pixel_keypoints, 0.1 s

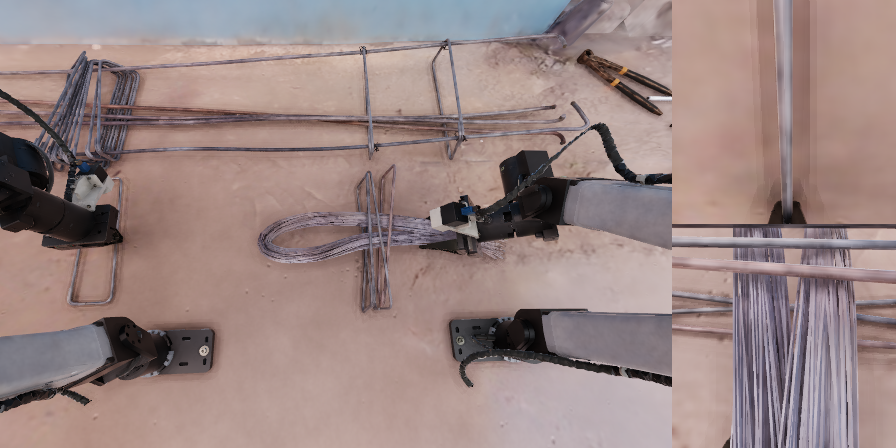R 167 20 550, -83 18 53, -3 -96 28, 41. L -420 28 558, -1 30 95, 100 -9 4, 4. Camera 567, 3 -28 -96

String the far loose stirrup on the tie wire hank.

R659499500589524511587509490 L194489365270522394258524394
